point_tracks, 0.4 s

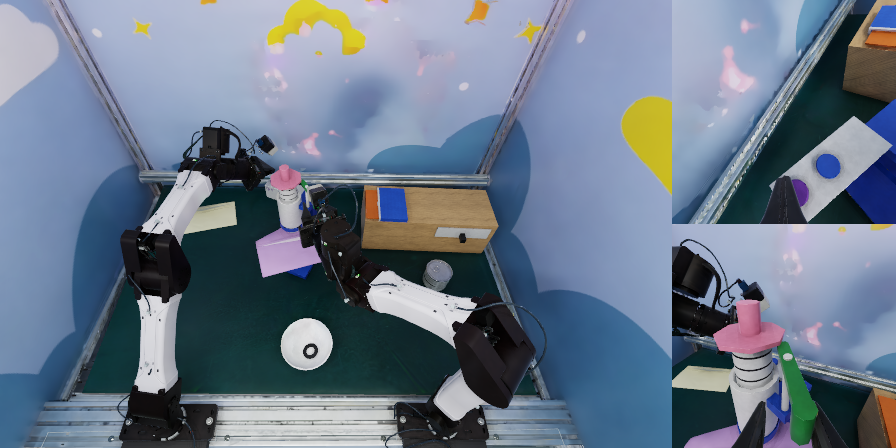R -54 -42 766, -33 -71 63, 94 -27 20, 32. L -190 -155 957, 63 -11 77, 51 80 -31, 0. Camera 880, 2 -63 -77
0: (329.2, 244.5, 0.691)
1: (301.8, 208.8, 0.760)
2: (323.5, 203.1, 0.771)
10: (234.4, 169.7, 0.864)
11: (271.9, 173.2, 0.954)
12: (268.8, 168.0, 0.960)

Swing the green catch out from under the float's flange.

0: (313.1, 245.3, 0.685)
1: (291.7, 206.6, 0.756)
2: (314.0, 202.6, 0.764)
10: (234.4, 169.7, 0.864)
11: (272.0, 173.1, 0.954)
12: (268.8, 167.9, 0.960)
